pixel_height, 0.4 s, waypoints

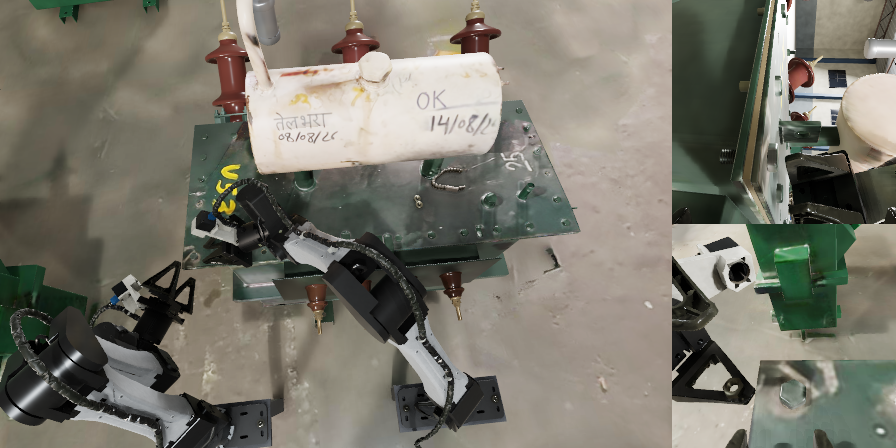R -284 779 257, -90 38 -20, -14 18 97, 33. L -334 782 209, 34 11 93, 3 -99 10, 92. Camera 803, -1 92 38, 100 1 0

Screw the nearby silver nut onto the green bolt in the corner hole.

R206251035501497503501 L184275021498500498501
